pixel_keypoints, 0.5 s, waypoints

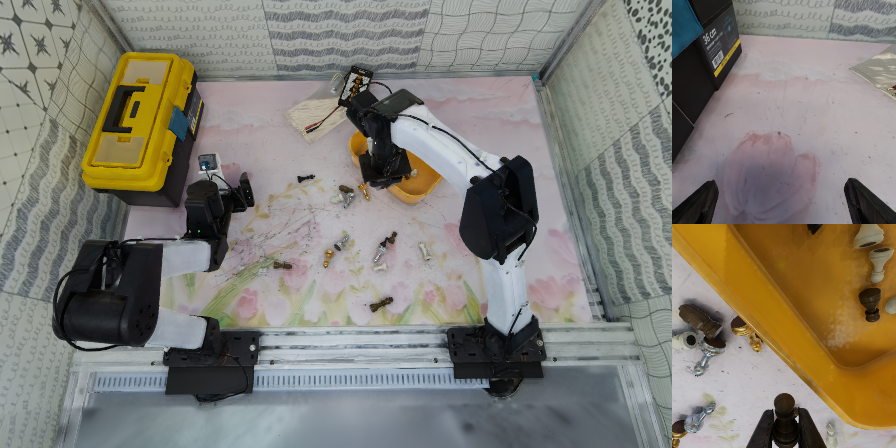R 107 -92 837, 6 40 92, 98 -18 2, 15. L -262 -105 862, -8 -67 74, 100 -10 2, 84. Camera 838, -2 -36 -93

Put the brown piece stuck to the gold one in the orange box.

R581361476568412479574406482 L383483500
